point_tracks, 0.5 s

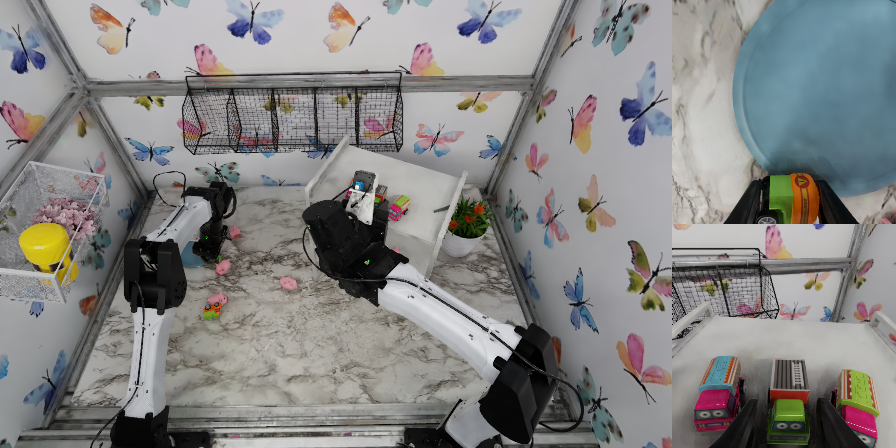R 76 -40 729, 40 -58 71, 91 27 -30, 41. L -362 87 1054, -28 59 76, 14 -76 64, 37. Camera 893, 0 -63 -77
0: (351.5, 240.7, 0.644)
1: (359.9, 199.7, 0.738)
2: (388.8, 207.6, 0.719)
10: (210.8, 230.4, 0.963)
11: (213.5, 246.5, 1.072)
12: (206.4, 262.5, 1.036)

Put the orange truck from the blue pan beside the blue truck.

0: (338.0, 247.1, 0.588)
1: (343.2, 202.7, 0.685)
2: (374.7, 212.4, 0.674)
10: (209.0, 220.8, 0.899)
11: (215.9, 238.1, 1.011)
12: (207.6, 253.9, 0.980)
